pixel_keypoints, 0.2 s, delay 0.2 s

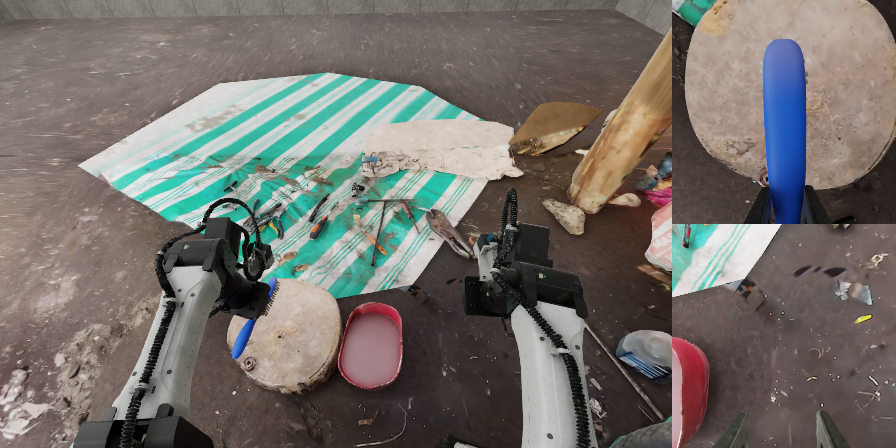R 282 149 639, 5 27 96, 100 3 -6, 40. L -166 178 672, 18 52 83, 94 15 -30, 20. Camera 813, -3 -68 -73

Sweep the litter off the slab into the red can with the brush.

R666606500625610500653612500 L395591509425625509418621501
